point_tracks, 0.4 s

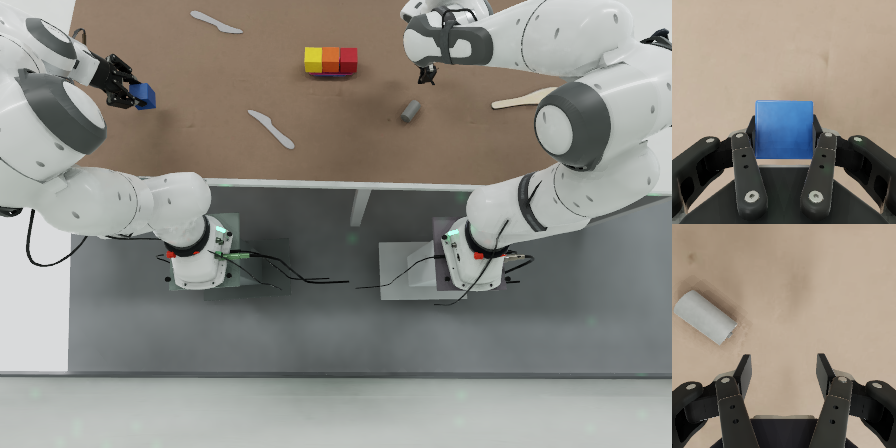R 239 -433 1073, 1 23 97, -9 -97 23, 60. L -534 -354 1036, 41 14 90, 15 96 -22, 51. Camera 1028, 1 -22 -97
0: (430.3, 42.1, 0.956)
1: (422.2, 84.1, 1.063)
2: (418.3, 59.4, 1.082)
10: (98.4, 72.9, 0.928)
11: (141.6, 106.4, 1.028)
12: (140.7, 83.6, 1.043)

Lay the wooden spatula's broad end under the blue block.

0: (458.8, 54.2, 0.950)
1: (447.3, 94.1, 1.058)
2: (442.5, 70.5, 1.075)
10: (125.0, 62.8, 0.918)
11: (165.9, 90.8, 1.022)
12: (165.5, 80.9, 1.029)
